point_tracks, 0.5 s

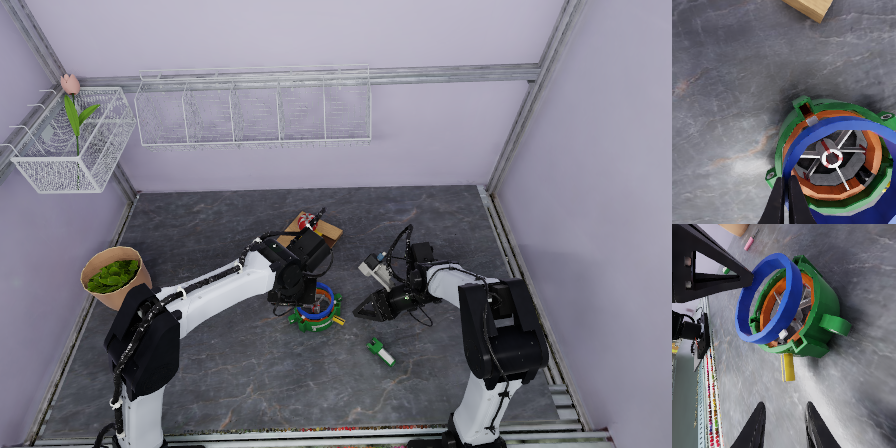R 56 204 892, -85 36 38, 39 -4 92, 29. L -93 174 898, 0 40 92, 100 4 -2, 5. Camera 888, -1 -63 -78
0: (407.0, 296.1, 0.847)
1: (356.3, 313.8, 0.869)
2: (363.2, 308.5, 0.914)
10: (290.8, 284.6, 0.788)
11: (301.9, 297.8, 0.898)
12: (291.1, 297.3, 0.898)

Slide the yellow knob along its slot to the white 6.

0: (388.2, 304.0, 0.871)
1: (339.5, 322.5, 0.889)
2: (346.9, 317.8, 0.935)
10: (291.9, 286.2, 0.794)
11: (301.7, 298.5, 0.905)
12: (293.4, 298.1, 0.905)
